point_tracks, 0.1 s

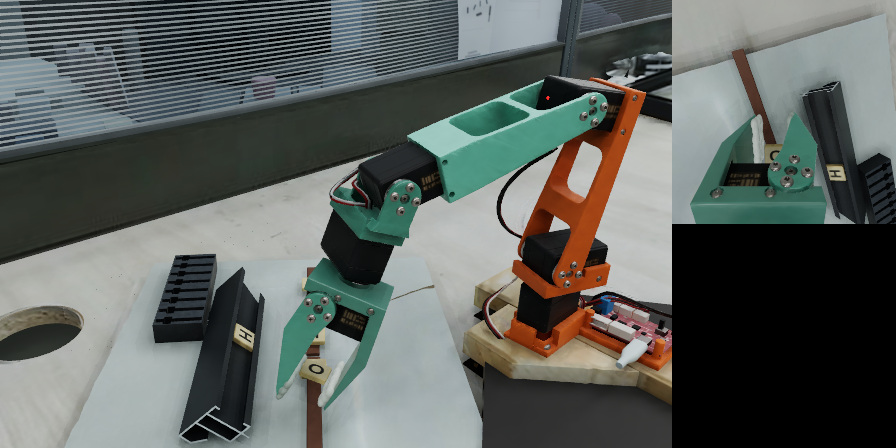R -21 92 388, -33 89 30, -92 -38 10, 16. Camera 298, -1 -91 -42
0: (369.2, 198.0, 0.351)
1: (329.4, 382.3, 0.386)
2: (276.9, 359.3, 0.390)

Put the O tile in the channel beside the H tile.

0: (372.8, 183.1, 0.360)
1: (310.2, 358.7, 0.392)
2: (280.9, 341.6, 0.397)
